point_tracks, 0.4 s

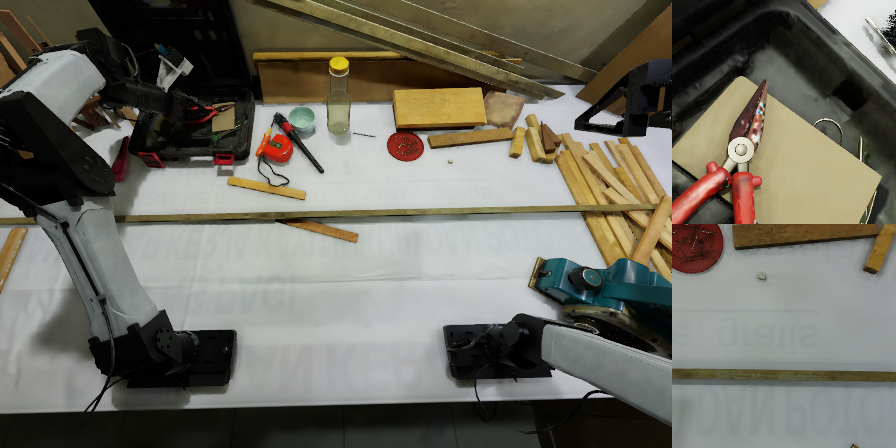R 361 -130 285, -1 -13 99, 100 -3 0, 95. L -360 -305 613, 56 -15 82, 71 59 -38, 23. Camera 539, 0 -36 -93
0: (834.4, 65.5, 0.165)
1: (579.6, 121.2, 0.284)
2: (671.1, 118.3, 0.285)
10: (147.2, 97.1, 0.515)
11: (206.2, 114.0, 0.605)
12: (198.3, 107.5, 0.621)

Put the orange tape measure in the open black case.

0: (834.5, 65.5, 0.165)
1: (579.5, 121.2, 0.284)
2: (671.0, 118.3, 0.285)
10: (163.7, 90.2, 0.460)
11: (221.8, 114.3, 0.563)
12: (210.5, 107.0, 0.575)
